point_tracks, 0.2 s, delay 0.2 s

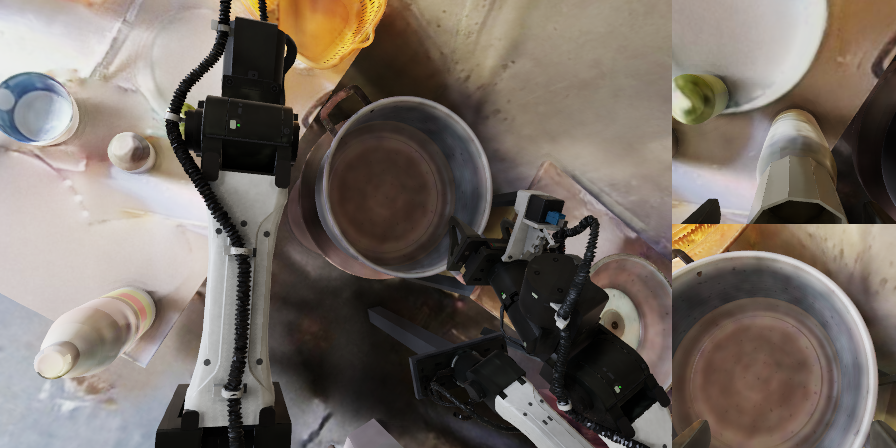R 215 1 573, -15 -69 71, 97 4 24, 84. L -124 -126 543, -22 -23 95, 97 7 24, 74. Camera 714, 24 -3 -97
0: (520.5, 290.4, 0.488)
1: (449.5, 223.4, 0.560)
2: (511.2, 226.1, 0.585)
10: (248.2, 135.6, 0.429)
11: (281.5, 138.7, 0.554)
12: (212.8, 130.4, 0.532)

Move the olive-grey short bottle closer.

0: (601.6, 322.7, 0.499)
1: (527.3, 261.9, 0.600)
2: (579.4, 287.3, 0.618)
10: (248.3, 136.1, 0.438)
11: (281.6, 141.7, 0.564)
12: (213.4, 133.0, 0.541)
